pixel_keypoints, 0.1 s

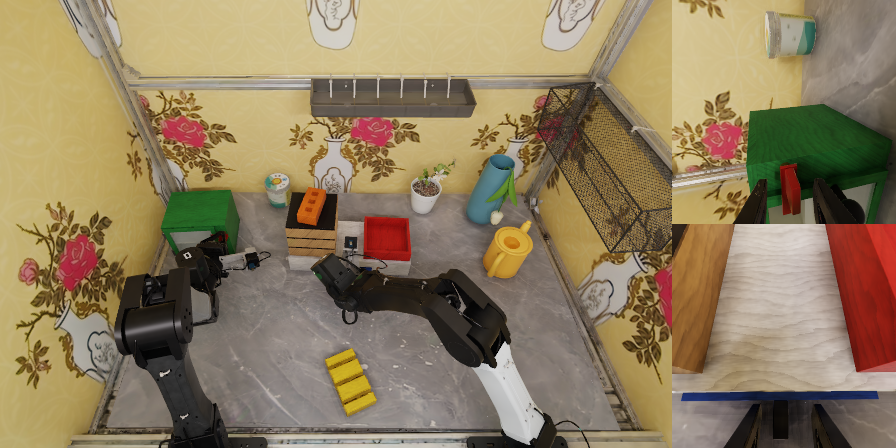R 38 135 1018, 6 -14 99, 100 5 -5, 35. L -302 43 998, 4 -61 79, -2 79 61, 31. Camera 894, 0 -65 -76

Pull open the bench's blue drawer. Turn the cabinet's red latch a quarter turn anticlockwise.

R512595504505575504519576505 L373573501388534498385517505
